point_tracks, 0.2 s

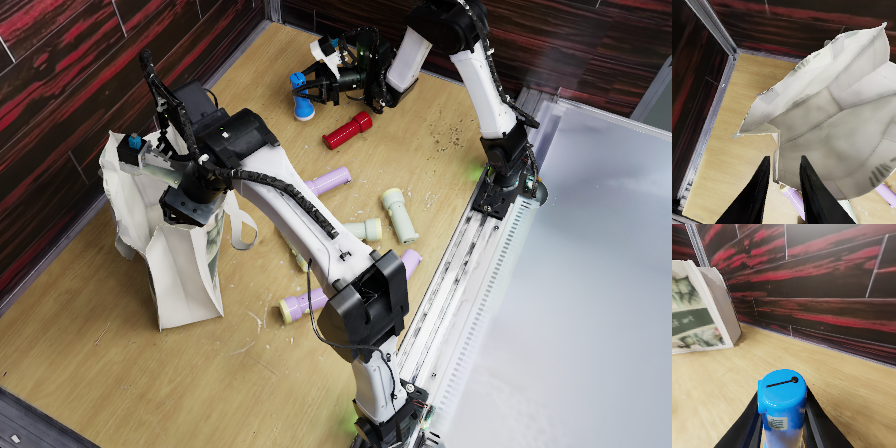R -88 -312 1239, -98 17 -7, -18 -80 57, 34. L -241 -22 822, -59 36 72, 23 -78 58, 28. Camera 969, 0 -54 -84
0: (348.9, 78.6, 1.247)
1: (298.9, 94.7, 1.223)
2: (295.5, 79.0, 1.254)
10: (209.8, 175.7, 0.736)
11: (182.5, 197.2, 0.836)
12: (169.6, 221.8, 0.808)

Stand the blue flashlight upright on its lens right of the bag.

0: (349.8, 76.0, 1.246)
1: (298.4, 85.0, 1.227)
2: (297.2, 79.0, 1.238)
10: (209.8, 175.7, 0.735)
11: (182.4, 197.5, 0.836)
12: (169.7, 221.5, 0.808)
